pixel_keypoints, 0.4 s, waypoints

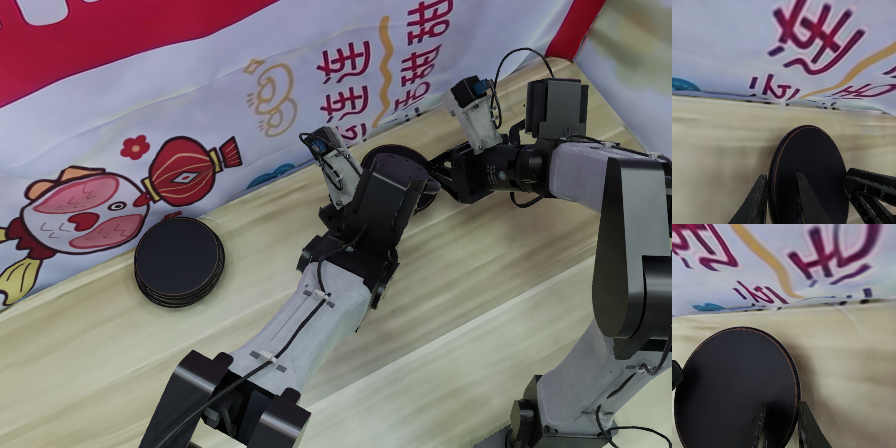R 133 -76 875, -67 -7 74, 71 -34 61, 22. L 39 -54 837, 2 -47 88, 83 -48 -28, 22. Camera 817, 0 -40 -92

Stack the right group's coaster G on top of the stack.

R601448454516451454535439454 L458548464488466468460488471
